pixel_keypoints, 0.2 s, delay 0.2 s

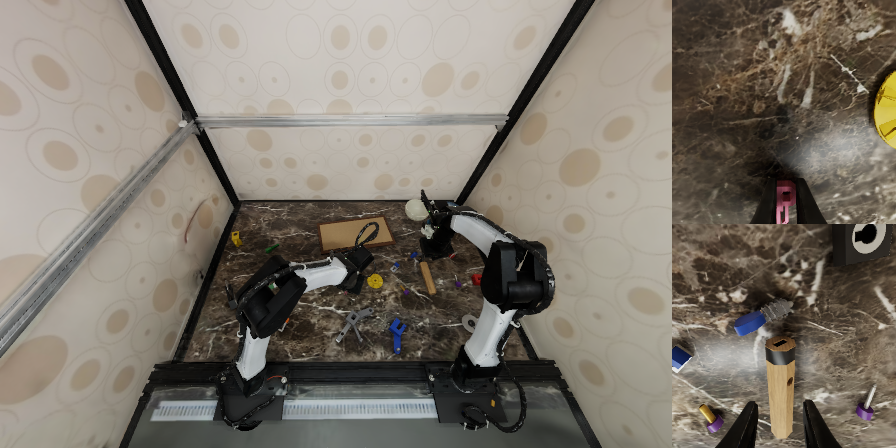R 353 128 831, 0 64 77, 100 -2 2, 31. L 51 231 825, 11 43 89, 92 30 -26, 15. Camera 799, 0 -63 -77

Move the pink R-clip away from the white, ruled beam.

R604523500585550500599550500 L511581500517593502511590498
